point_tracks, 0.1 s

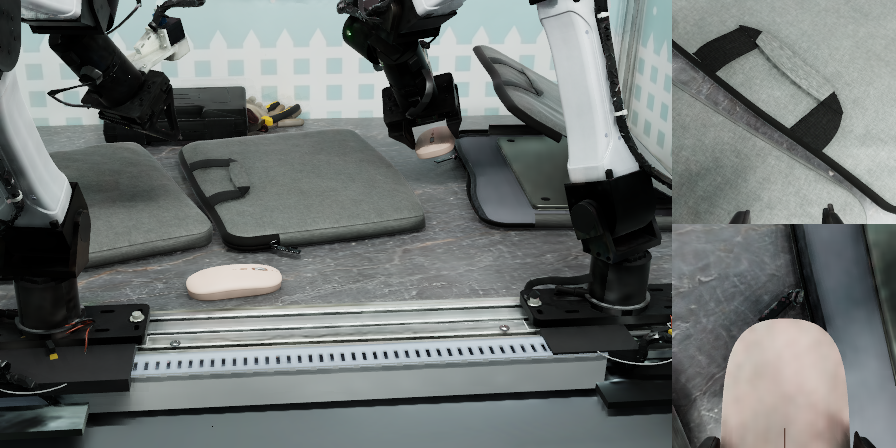R 142 -130 1344, 32 52 79, 95 -19 -26, 57. L -224 -121 1168, 37 48 79, 82 23 -52, 33. Camera 502, 0 -91 -40
0: (411.9, 82.3, 1.250)
1: (407.4, 140.8, 1.354)
2: (458.6, 129.4, 1.335)
10: (106.4, 71.4, 1.073)
11: (175.4, 132.9, 1.154)
12: (145.4, 125.4, 1.182)

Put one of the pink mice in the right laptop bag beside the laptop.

0: (420.5, 78.9, 1.320)
1: (433.7, 129.7, 1.420)
2: (455.6, 121.5, 1.411)
10: (106.4, 71.3, 1.073)
11: (175.6, 132.9, 1.154)
12: (145.2, 125.3, 1.182)
